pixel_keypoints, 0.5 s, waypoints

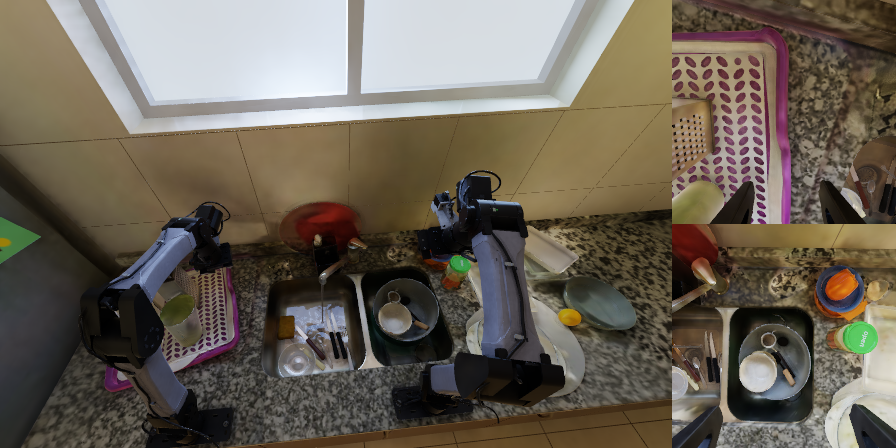R 263 59 676, -3 28 96, 99 -9 6, 92. L -368 138 842, -7 51 85, 94 -25 23, 47. Camera 839, -2 -69 -72

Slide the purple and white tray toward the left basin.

R624517500 L380551568401574551384582555
